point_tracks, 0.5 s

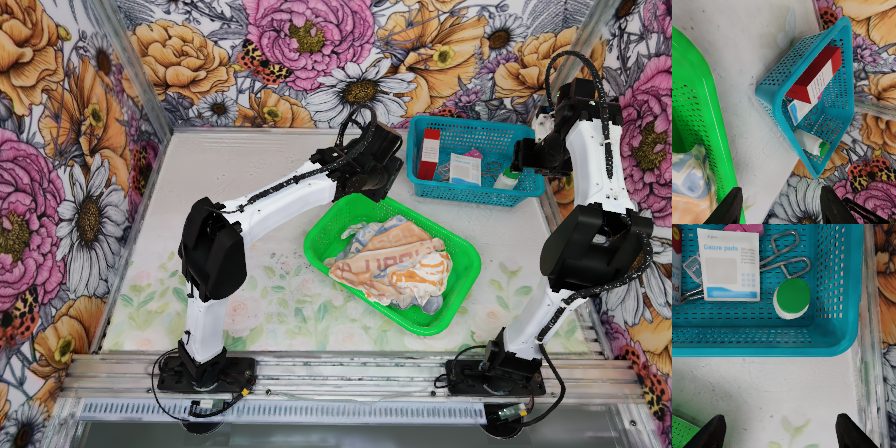R 437 -123 879, 6 22 97, 99 13 -9, 68. L 121 -111 868, 46 -11 88, 42 -85 -33, 47. Camera 888, 0 -55 -84
0: (555.3, 148.0, 0.762)
1: (509.3, 167.5, 0.883)
2: (549.3, 172.1, 0.875)
10: (369.7, 174.5, 0.762)
11: (397.2, 160.8, 0.857)
12: (383.3, 187.5, 0.879)

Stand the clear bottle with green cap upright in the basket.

done
